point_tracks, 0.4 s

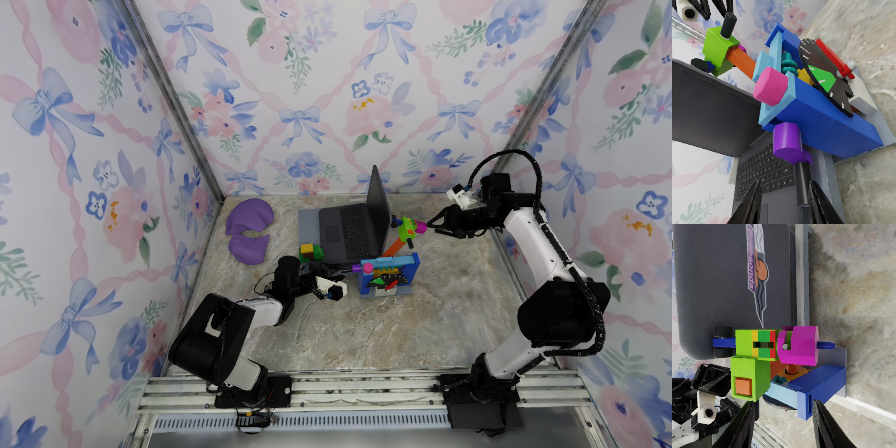R 293 8 821, -65 18 74, 74 37 56, 43. L 13 147 852, 86 -20 47, 7 96 28, 33. Camera 900, 0 -62 -78
0: (477.1, 218.7, 0.732)
1: (429.6, 222.7, 0.804)
2: (441.1, 230.5, 0.839)
10: (304.3, 284.1, 0.796)
11: (340.8, 280.0, 0.860)
12: (339.6, 264.2, 0.845)

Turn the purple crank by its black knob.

0: (477.2, 218.7, 0.732)
1: (429.5, 222.6, 0.803)
2: (441.1, 230.4, 0.839)
10: (299.8, 288.8, 0.824)
11: (334.5, 280.7, 0.891)
12: (333.8, 267.0, 0.866)
